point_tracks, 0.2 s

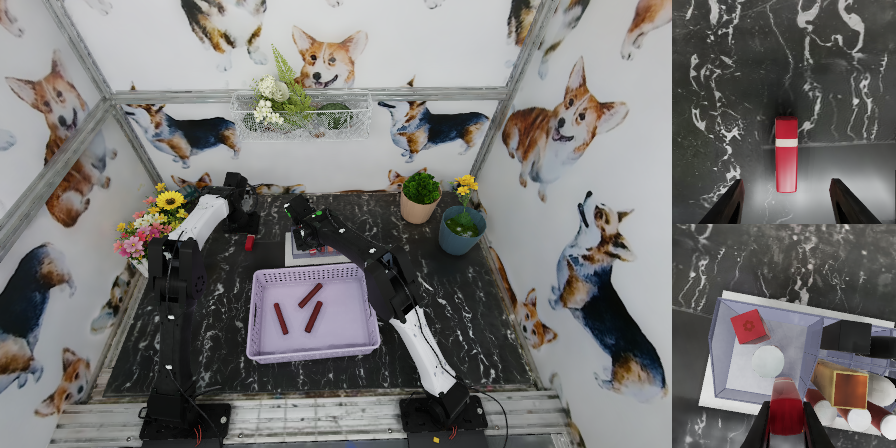R -78 53 1006, -12 20 97, 96 -22 16, 22. L -295 22 1047, 1 37 93, 100 2 -2, 61. Camera 889, 0 -64 -77
0: (313.4, 234.3, 0.889)
1: (305.0, 242.2, 1.003)
2: (318.0, 239.2, 1.010)
10: (235.7, 216.4, 0.935)
11: (258.8, 230.9, 1.046)
12: (234.6, 230.5, 1.047)

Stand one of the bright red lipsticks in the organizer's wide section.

0: (313.9, 232.6, 0.880)
1: (306.3, 238.8, 0.994)
2: (316.0, 236.6, 1.000)
10: (235.7, 216.3, 0.935)
11: (258.8, 230.8, 1.046)
12: (234.6, 230.4, 1.047)
